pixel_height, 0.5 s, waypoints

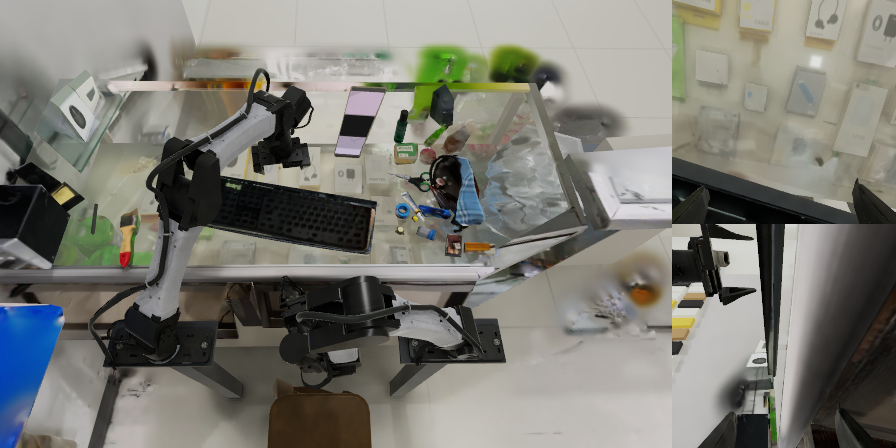R -95 885 327, -35 10 93, 5 99 -9, 61. L -123 838 632, -4 99 16, 98 1 18, 92. Camera 890, 2 87 49, 100 -2 0

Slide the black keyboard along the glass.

R288288005501502501499 L283167053502499501500
